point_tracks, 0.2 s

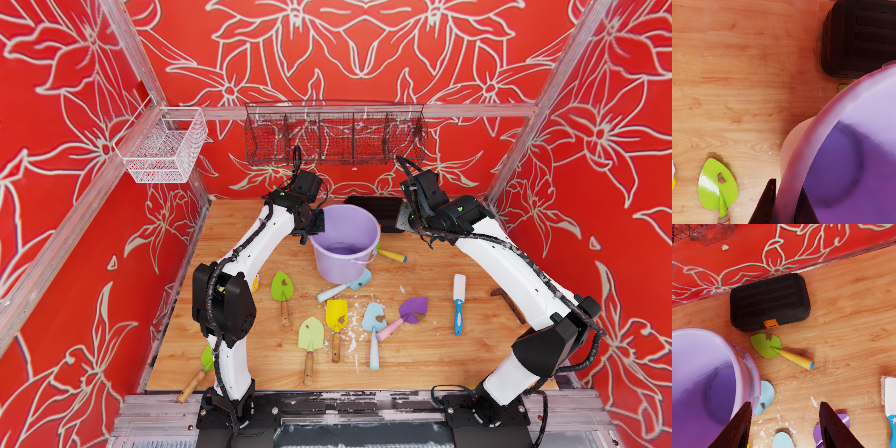R 197 -12 783, 0 -3 100, 97 26 0, 50. L -73 12 890, 10 22 97, 99 -8 -8, 13. Camera 894, 0 -64 -77
0: (425.2, 220.1, 0.663)
1: (398.7, 215.9, 0.783)
2: (424.8, 222.9, 0.783)
10: (302.7, 218.5, 0.773)
11: (316.6, 227.6, 0.888)
12: (305.7, 228.5, 0.891)

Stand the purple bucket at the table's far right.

0: (419.8, 220.0, 0.661)
1: (394.8, 219.8, 0.782)
2: (421.0, 227.7, 0.779)
10: (305.9, 213.6, 0.747)
11: (321.7, 222.3, 0.860)
12: (314.9, 222.4, 0.864)
